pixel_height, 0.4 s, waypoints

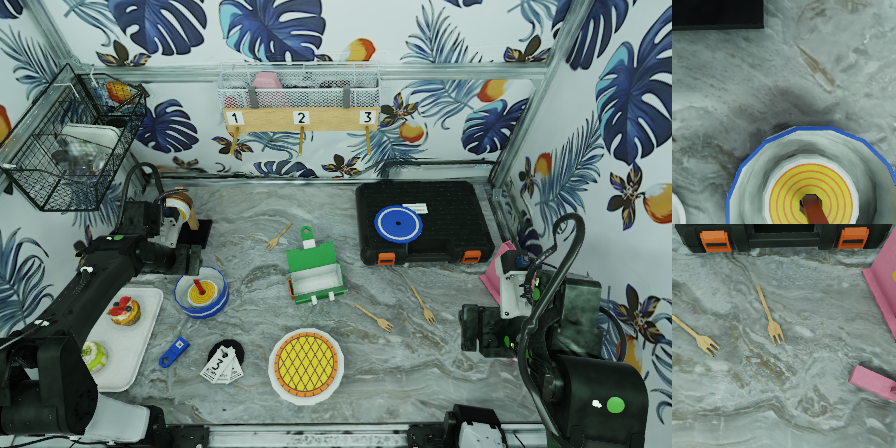R 252 569 264, -1 76 65, 100 0 0, 94. L -368 749 487, 1 88 48, 100 0 -3, 91. Camera 898, 0 78 63, 100 0 0

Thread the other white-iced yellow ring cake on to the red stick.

R494317329500500500500 L169245184553502499501
